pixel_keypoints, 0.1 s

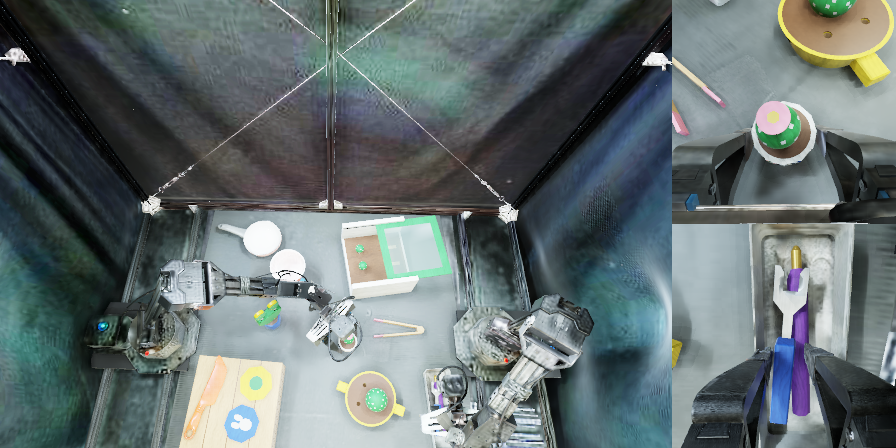R 274 489 1083, -4 9 100, 100 -4 4, 23. L 32 334 1161, 49 76 43, -71 63 -31, 53. Camera 1220, 2 -43 -90

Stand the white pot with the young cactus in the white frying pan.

R618804498597776498610776498 L490633498503687500519664497
